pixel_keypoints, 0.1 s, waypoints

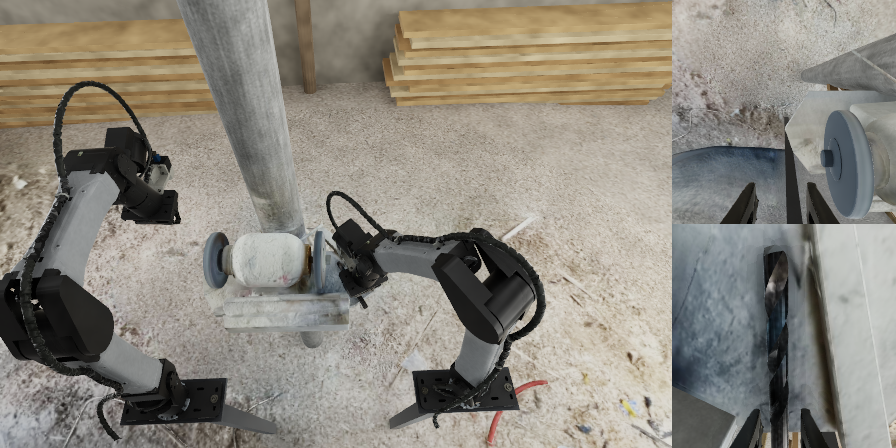R 52 160 904, -14 46 88, 88 -34 32, 26. L -369 -10 794, 3 33 94, 100 2 -3, 33. Camera 2079, -2 -53 -85

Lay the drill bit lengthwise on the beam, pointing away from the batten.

R529570509512597511524588508 L305461500347494500322493500
